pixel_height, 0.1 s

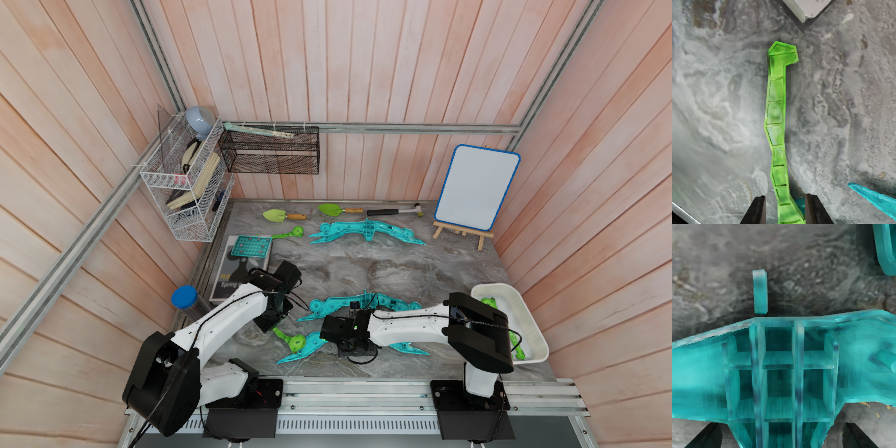R 68 868 256, 0 98 21, 100 -1 5, 64. L -179 801 310, -15 98 12, 68 2 73, 22. Camera 886, 1 76 65, 100 -1 0

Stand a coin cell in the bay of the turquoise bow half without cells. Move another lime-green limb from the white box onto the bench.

R356343036500500500501 L273308091501531500499
